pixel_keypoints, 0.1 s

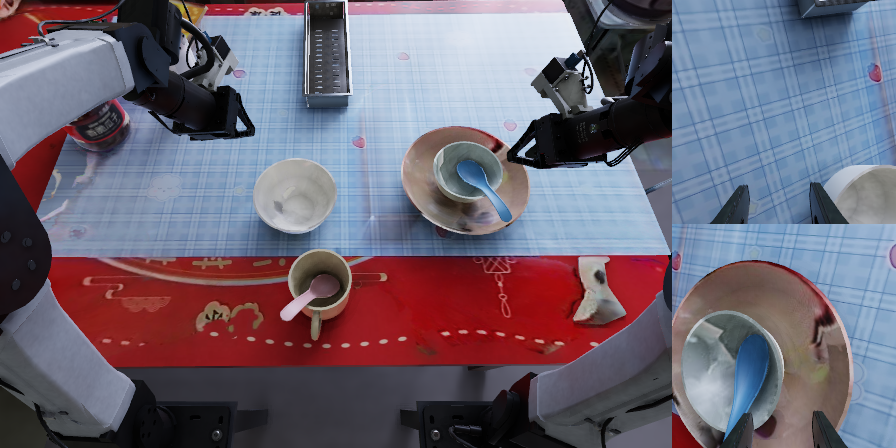R 290 -106 573, -37 9 93, 92 -8 37, 38. L -158 -154 610, 41 9 91, 91 6 -41, 39. Camera 578, -1 -44 -90

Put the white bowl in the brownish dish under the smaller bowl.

R749367538663402535689401529 L345338472418375478391377476
